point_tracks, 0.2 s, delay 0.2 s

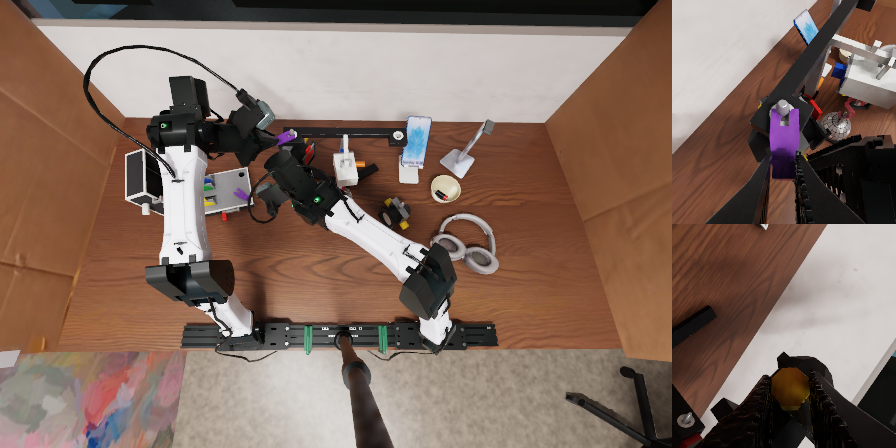R -129 -153 749, -34 -53 77, -56 -54 -62, 22. L -150 -196 671, 66 -19 73, 51 82 -25, 13. Camera 902, 2 -33 -94
0: (296.9, 184.9, 0.656)
1: (291.3, 170.4, 0.762)
2: (280.5, 159.6, 0.736)
10: (222.5, 137.9, 0.583)
11: (274.6, 144.8, 0.666)
12: (268.0, 134.1, 0.675)

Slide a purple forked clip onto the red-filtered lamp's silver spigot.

0: (296.4, 185.7, 0.657)
1: (287.9, 168.5, 0.756)
2: (282.7, 163.3, 0.744)
10: (227.0, 134.2, 0.590)
11: (277.0, 140.1, 0.675)
12: (273.2, 133.7, 0.680)
